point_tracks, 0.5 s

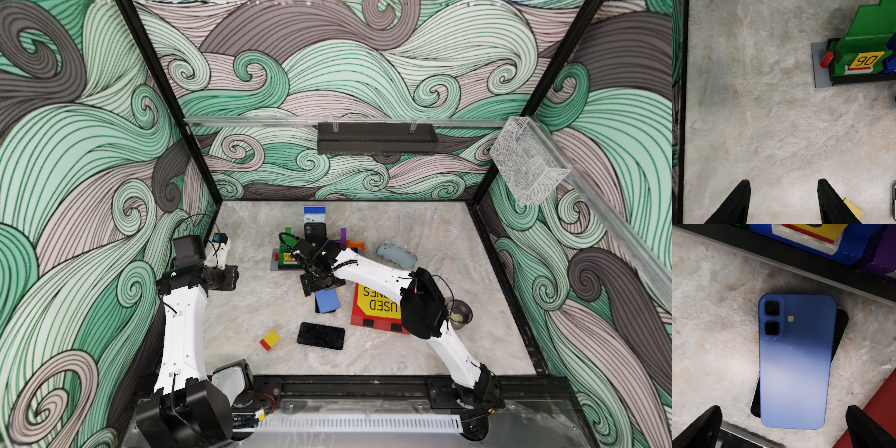R -46 201 891, -9 46 88, 95 -24 22, 85. L -310 147 786, 2 13 99, 100 5 -2, 49. Camera 894, 1 -64 -77
0: (323.8, 274.6, 0.785)
1: (306.4, 290.4, 0.880)
2: (337.3, 281.0, 0.903)
10: (207.8, 278.2, 0.666)
11: (239.7, 275.9, 0.785)
12: (216.0, 274.7, 0.786)

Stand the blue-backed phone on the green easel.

0: (324.5, 276.0, 0.792)
1: (308.0, 291.5, 0.888)
2: (339.0, 282.0, 0.909)
10: (207.5, 277.4, 0.666)
11: (239.6, 275.8, 0.784)
12: (216.2, 274.5, 0.786)
